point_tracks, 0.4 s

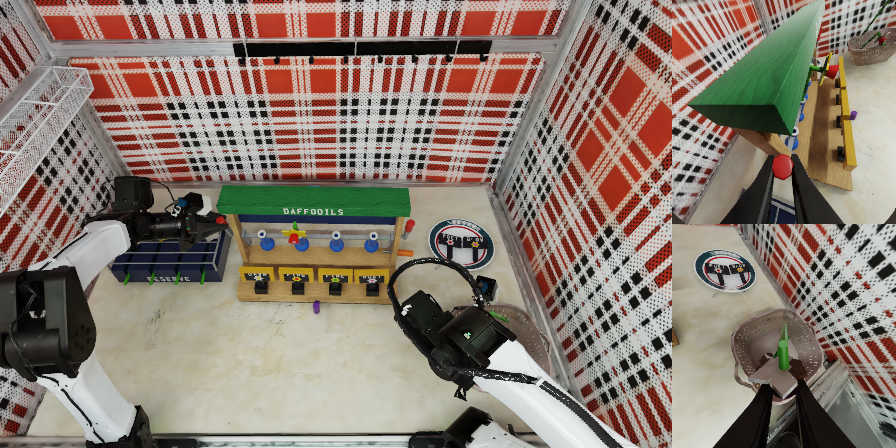R 271 206 708, 59 7 80, 78 19 -59, 24. L -258 -3 875, 85 -5 52, 27 90 -35, 19. Camera 877, -1 -64 -77
0: (463.4, 350.4, 0.612)
1: (473.4, 333.5, 0.721)
2: (497.7, 342.2, 0.695)
10: (163.1, 225.6, 0.813)
11: (222.5, 230.6, 0.868)
12: (219.6, 214.9, 0.882)

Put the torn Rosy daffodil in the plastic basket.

0: (466.6, 353.4, 0.613)
1: (486.3, 340.6, 0.712)
2: (497.5, 344.5, 0.699)
10: (166.7, 216.7, 0.820)
11: (224.7, 222.1, 0.876)
12: (223.6, 214.6, 0.885)
